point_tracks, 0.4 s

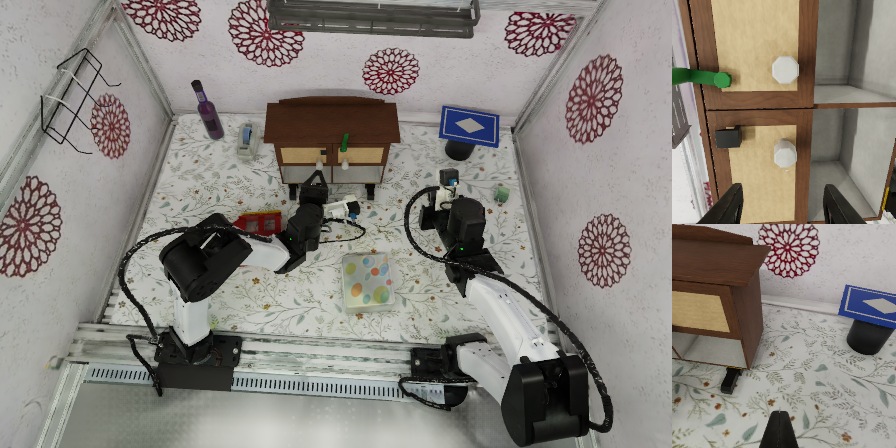R 225 -74 866, -15 -67 73, 99 -14 7, 0. L -46 -110 946, 12 -84 53, -4 53 85, 50. Camera 935, 1 -46 -89
0: (450.2, 227.0, 0.779)
1: (427.1, 193.2, 0.865)
2: (435.3, 192.1, 0.867)
10: (310.9, 220.0, 0.883)
11: (318.2, 189.4, 0.976)
12: (318.1, 172.3, 0.916)

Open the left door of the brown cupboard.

10: (312.7, 205.9, 0.906)
11: (319.5, 176.9, 0.998)
12: (319.5, 159.7, 0.938)
